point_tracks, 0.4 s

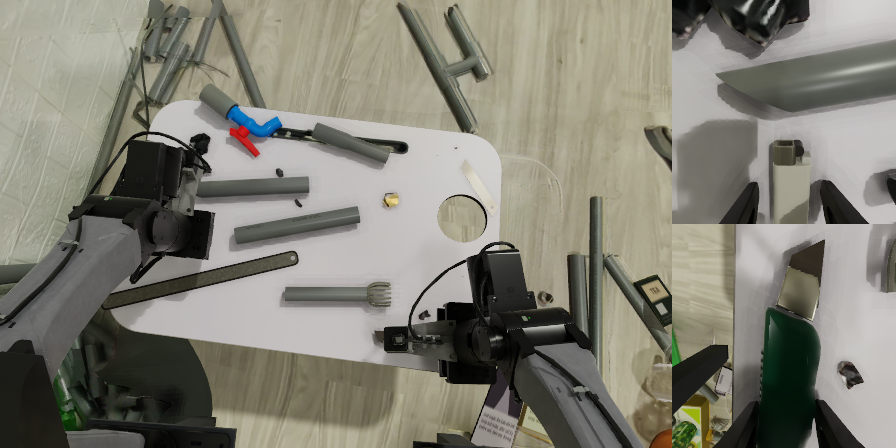R 157 175 722, -20 26 95, 2 -96 27, 41. L -221 15 764, 2 6 100, 99 11 -3, 47. Camera 759, 0 -25 -97
0: (483.7, 341.4, 0.609)
1: (445.0, 366.1, 0.714)
2: (443.5, 322.9, 0.730)
10: (163.4, 230.1, 0.645)
11: (213.5, 236.4, 0.764)
12: (170.8, 231.5, 0.765)

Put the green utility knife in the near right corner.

0: (483.7, 340.7, 0.610)
1: (444.3, 350.2, 0.721)
2: (443.8, 336.1, 0.726)
10: (163.4, 230.2, 0.645)
11: (213.3, 236.4, 0.764)
12: (171.0, 231.6, 0.765)
